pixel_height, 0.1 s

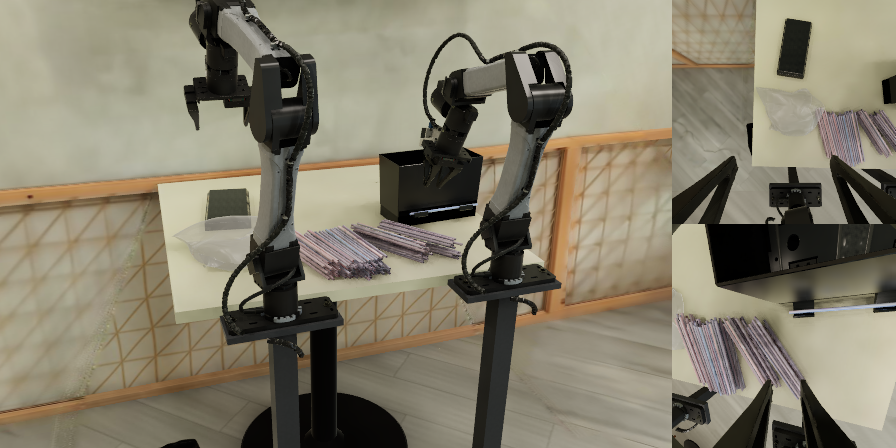R 222 468 1411, -28 94 18, 93 22 31, 31. L -227 296 1271, -14 89 44, 95 -1 31, 93. Camera 613, 0 37 93, 100 0 0

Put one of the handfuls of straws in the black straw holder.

R432186143495451473504 L222122317
